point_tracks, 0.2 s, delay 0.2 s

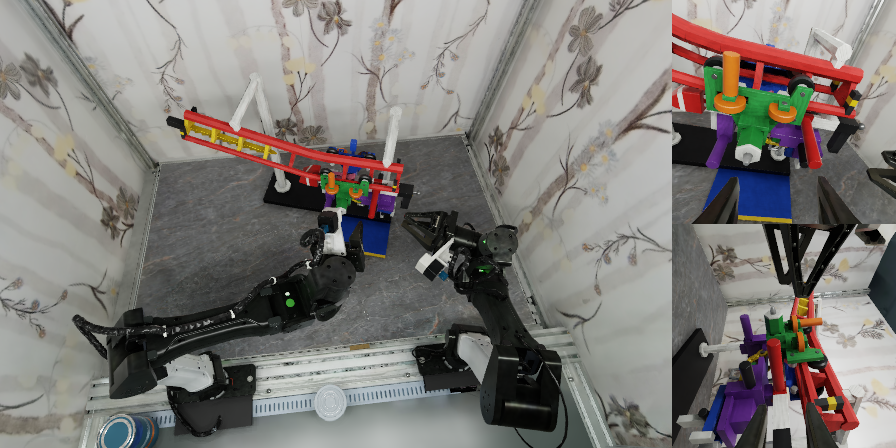R 162 -6 772, -93 -33 12, 8 -53 -84, 25. L 23 6 740, 27 -74 62, 95 9 -31, 52. Camera 961, -2 -51 -86
0: (462.8, 239.9, 0.757)
1: (407.0, 226.8, 0.791)
2: (412.2, 215.7, 0.753)
10: (331.0, 273.6, 0.666)
11: (363.5, 228.3, 0.729)
12: (331.0, 225.4, 0.752)

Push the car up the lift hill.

0: (462.8, 239.9, 0.757)
1: (407.0, 226.7, 0.791)
2: (412.2, 215.8, 0.753)
10: (327.2, 267.8, 0.678)
11: (355.8, 228.0, 0.758)
12: (323.1, 221.8, 0.765)
